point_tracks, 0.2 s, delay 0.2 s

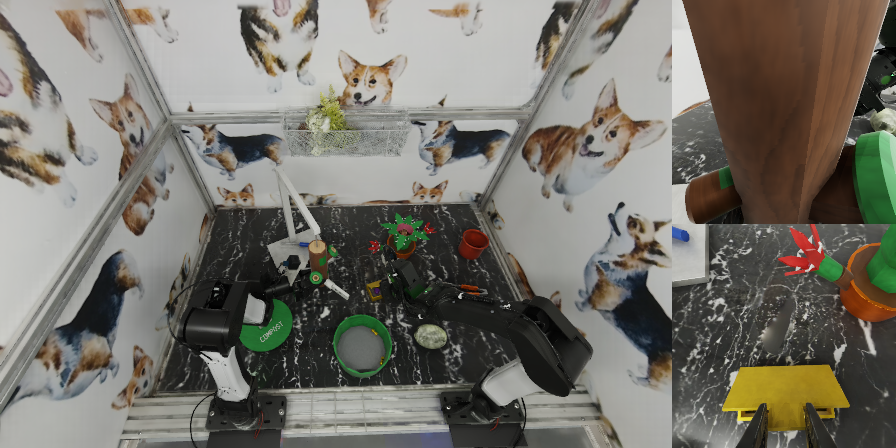R 164 185 913, -20 -2 98, 95 -25 19, 26. L -54 153 877, 92 -24 30, 38 69 -62, 50. Camera 893, -1 -66 -75
0: (404.0, 291.6, 0.796)
1: (381.0, 284.2, 0.909)
2: (394.1, 280.1, 0.917)
10: (279.9, 286.4, 0.841)
11: (322.5, 283.7, 0.855)
12: (314.6, 265.3, 0.899)

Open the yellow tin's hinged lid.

0: (402.0, 280.5, 0.799)
1: (382.3, 283.9, 0.911)
2: (394.5, 280.1, 0.919)
10: (279.9, 286.4, 0.841)
11: (321.9, 282.1, 0.859)
12: (315.2, 266.6, 0.895)
